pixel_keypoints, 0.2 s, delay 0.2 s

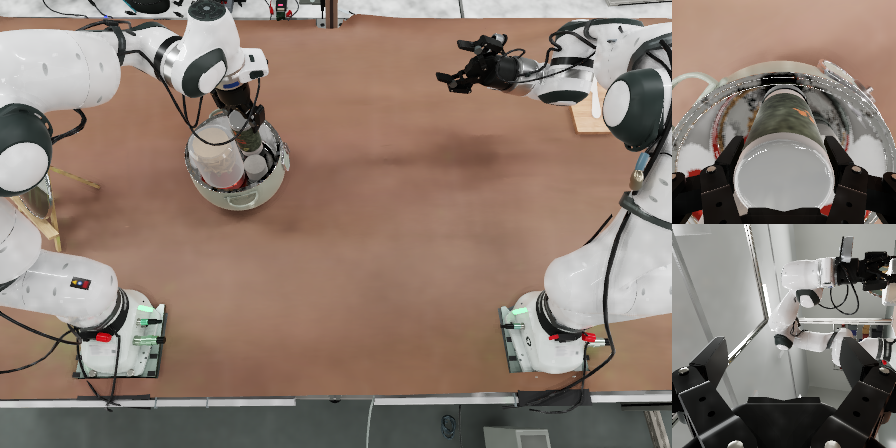R 253 -372 1031, -94 -7 -35, -33 50 80, 88. L -235 -258 1163, 2 41 91, 88 43 -21, 66. Camera 1148, 0 -39 -92

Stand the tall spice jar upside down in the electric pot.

R653271500624226497597286503 L399312512416362515402351507
